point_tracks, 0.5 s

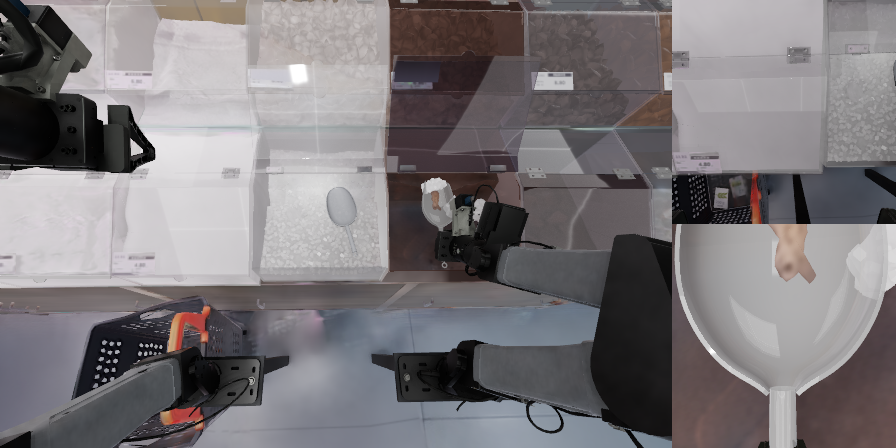R 265 39 644, -6 -13 99, 100 5 7, 12. L -282 -91 322, -3 -5 100, 100 2 3, 92. Camera 671, 2 -43 -90
0: (470.5, 251.1, 0.525)
1: (436.3, 239.5, 0.642)
2: (448.8, 240.1, 0.645)
10: (-20.7, 116.1, 0.203)
11: (155.1, 152.2, 0.324)
12: (62.8, 149.8, 0.321)

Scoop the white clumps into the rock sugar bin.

0: (473.1, 270.0, 0.504)
1: (435.4, 250.7, 0.618)
2: (443.1, 250.5, 0.621)
10: (-21.1, 115.9, 0.202)
11: (155.0, 151.9, 0.324)
12: (62.6, 149.6, 0.321)
